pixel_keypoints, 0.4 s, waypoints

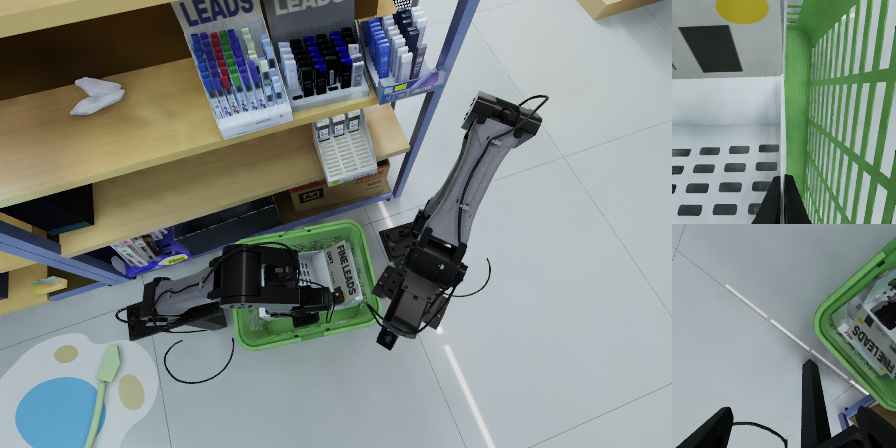R 148 171 744, 3 48 88, -85 -45 28, 92. L -69 246 1013, 25 32 91, 21 90 -38, 3. Camera 1168, 0 -35 -94

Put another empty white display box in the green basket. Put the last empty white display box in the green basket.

R579593500595642499545600501 L460620500474631503474623499
